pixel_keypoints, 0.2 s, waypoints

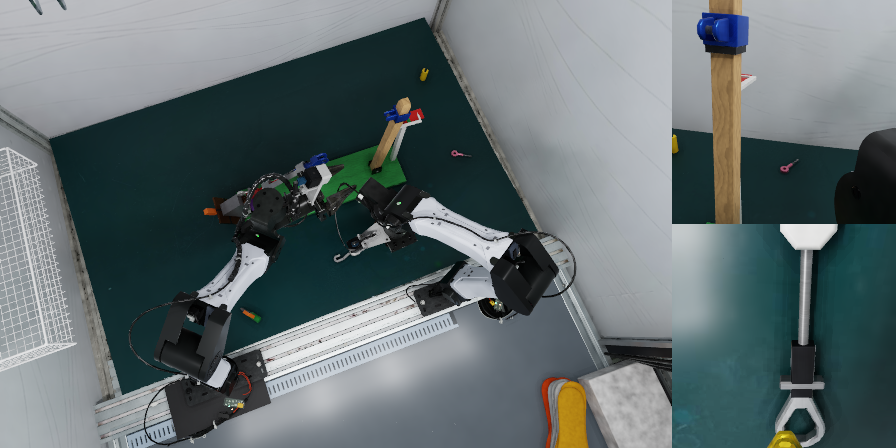R 136 29 1054, 0 26 97, -41 -88 23, 18. L 20 -96 905, 87 -47 12, 48 83 -26, 51. Camera 1093, 0 -25 -97

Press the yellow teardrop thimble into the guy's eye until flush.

R570491509562515510559505506 L458502507514484518496440511
